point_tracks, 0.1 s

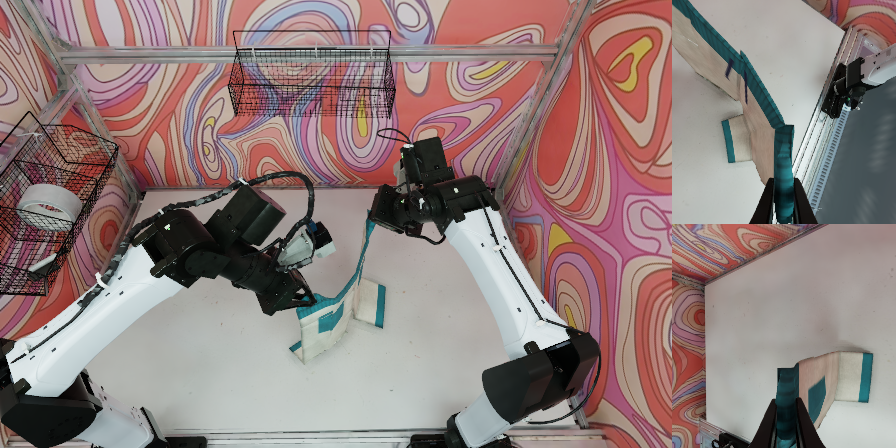R 80 -16 757, -44 10 89, 85 36 38, 11. L -48 122 631, 62 47 63, 41 48 -77, 12. Camera 887, 0 -63 -77
0: (413.2, 207.9, 0.649)
1: (369.4, 213.1, 0.751)
2: (382.3, 218.9, 0.763)
10: (252.3, 268.8, 0.556)
11: (310.6, 303.4, 0.619)
12: (303.9, 291.4, 0.644)

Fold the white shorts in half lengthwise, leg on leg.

0: (431.0, 207.3, 0.626)
1: (384.8, 212.0, 0.729)
2: (392.9, 216.2, 0.737)
10: (272.1, 265.9, 0.545)
11: (330.7, 294.4, 0.614)
12: (324.3, 288.6, 0.629)
